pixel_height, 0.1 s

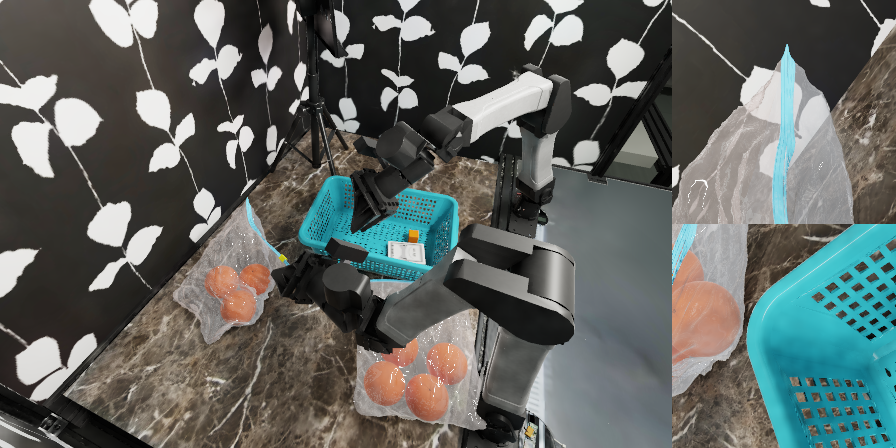R 53 516 510, -71 70 -1, 54 56 63, 38. L -108 569 423, -62 11 78, 62 69 39, 39. Camera 677, 0 70 71, 100 0 0

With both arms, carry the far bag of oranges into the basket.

R360228161500500500499 L280274105501499500499
